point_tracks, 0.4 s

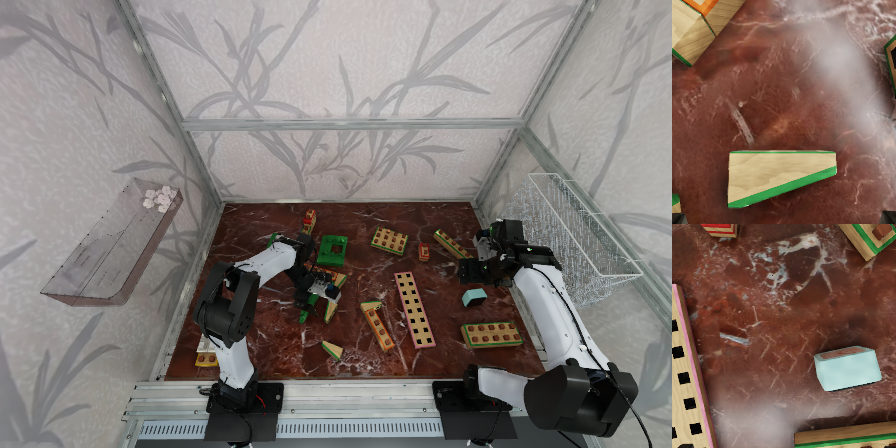R 395 149 781, 3 33 94, 100 6 -6, 84. L -42 246 859, 49 74 45, -50 67 -55, 84. Camera 886, -1 -64 -77
0: (496.2, 269.1, 0.668)
1: (455.8, 275.0, 0.784)
2: (493.0, 277.7, 0.778)
10: (301.8, 277.4, 0.805)
11: (313.8, 316.6, 0.830)
12: (331.2, 289.1, 0.888)

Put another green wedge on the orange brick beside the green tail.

0: (496.2, 269.1, 0.668)
1: (455.8, 275.0, 0.784)
2: (492.9, 277.7, 0.778)
10: (303.6, 278.5, 0.815)
11: (316.1, 316.8, 0.842)
12: (333.2, 288.9, 0.898)
